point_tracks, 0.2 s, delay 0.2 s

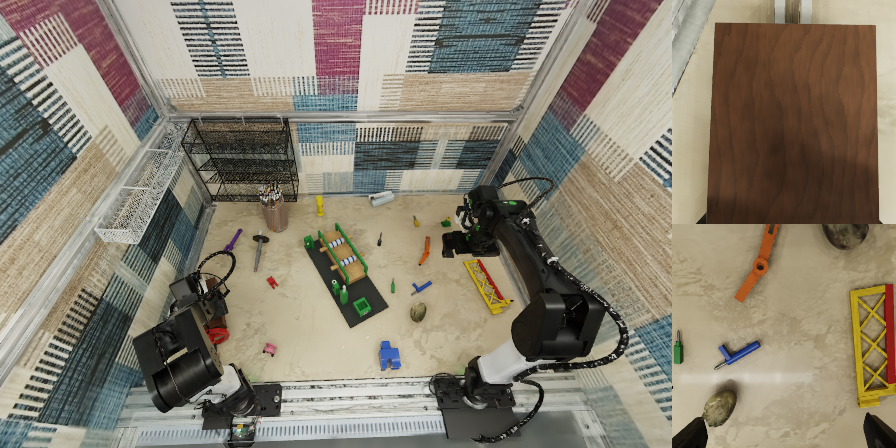R 365 86 826, 0 46 89, 100 -2 1, 94. L -398 268 906, -19 19 96, 91 -32 25, 64. Camera 889, 0 -63 -78
0: (479.7, 236.3, 0.719)
1: (441.7, 254.0, 0.826)
2: (480.7, 253.0, 0.827)
10: (201.7, 311.8, 0.791)
11: (224.8, 302.5, 0.917)
12: (197.9, 312.9, 0.896)

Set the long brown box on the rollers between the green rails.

0: (479.7, 236.3, 0.719)
1: (441.7, 254.0, 0.825)
2: (480.7, 253.1, 0.827)
10: (196.9, 307.3, 0.763)
11: (214.8, 300.6, 0.884)
12: (200.5, 306.0, 0.873)
